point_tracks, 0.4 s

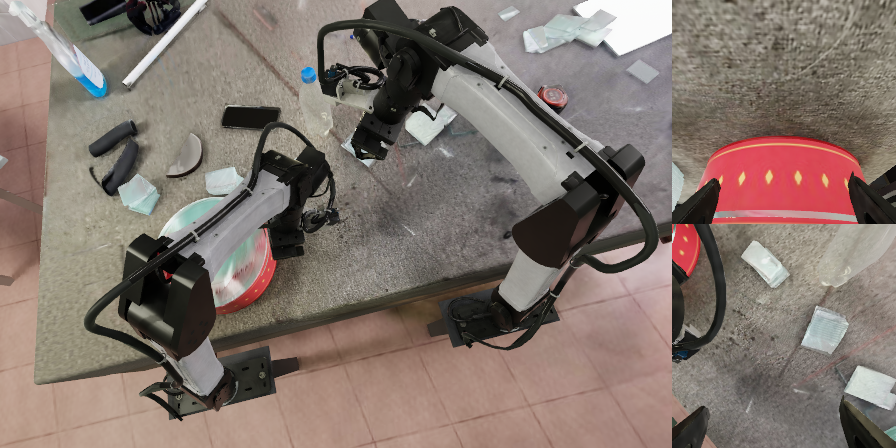R 62 -166 636, -25 18 95, 37 -89 27, 91. L -121 26 757, -22 39 89, 24 91 -33, 89. Camera 776, -9 -34 -94
0: (397.5, 98.5, 0.522)
1: (359.1, 158.5, 0.621)
2: (380.2, 108.9, 0.651)
10: (285.4, 212.9, 0.650)
11: (285.2, 259.6, 0.739)
12: (275.6, 213.4, 0.775)

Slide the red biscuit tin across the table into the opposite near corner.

0: (401.8, 93.9, 0.509)
1: (361.5, 153.5, 0.611)
2: (382.7, 102.3, 0.637)
10: (283.8, 219.8, 0.672)
11: (281.3, 265.2, 0.758)
12: (273.0, 219.7, 0.797)
